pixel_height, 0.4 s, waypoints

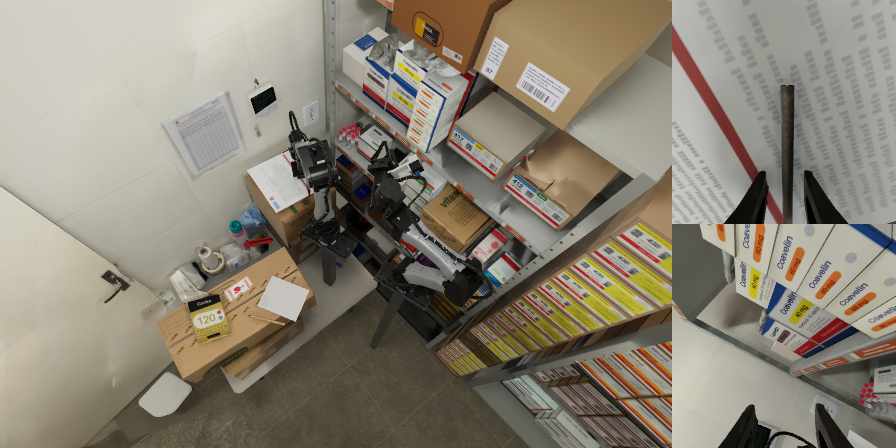R 151 959 714, 14 -13 98, 50 86 4, 43. L -123 1373 887, -3 98 17, 98 -1 18, 28. Camera 1407, 0 90 44, 100 0 0

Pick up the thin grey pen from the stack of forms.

R387149448501499500499 L306175033502501501499
